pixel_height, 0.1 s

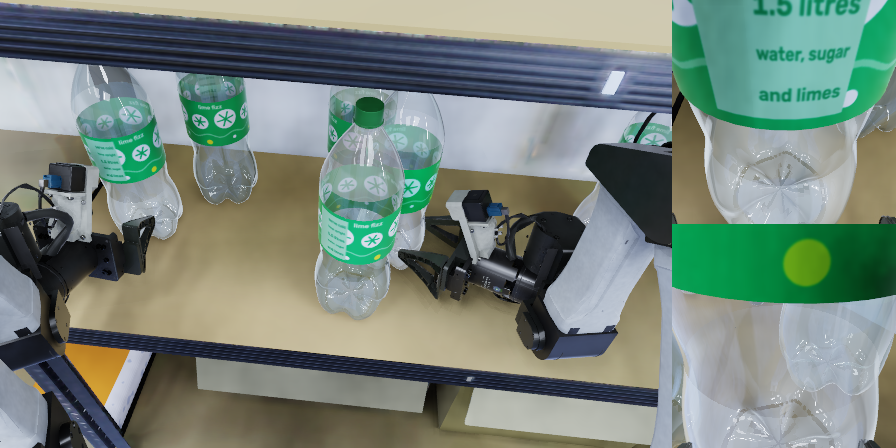R 134 495 457, -83 9 55, 55 -4 84, 70. L -283 471 460, 19 25 95, 98 -1 -20, 91. Camera 549, 3 72 70, 100 -3 0

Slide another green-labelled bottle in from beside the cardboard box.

R408242054499494501499 L121214080504501499501
